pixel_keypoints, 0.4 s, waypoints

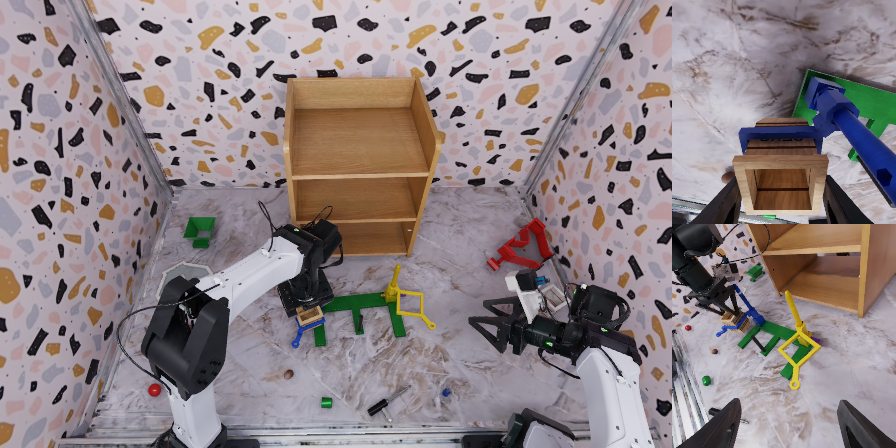R 294 178 763, -75 -17 64, 66 -28 70, 69. L -65 188 860, -1 61 79, 92 -31 25, 55. Camera 883, 2 -64 -77

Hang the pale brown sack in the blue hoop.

R712664500636649497655618503 L468589513485620510458635513
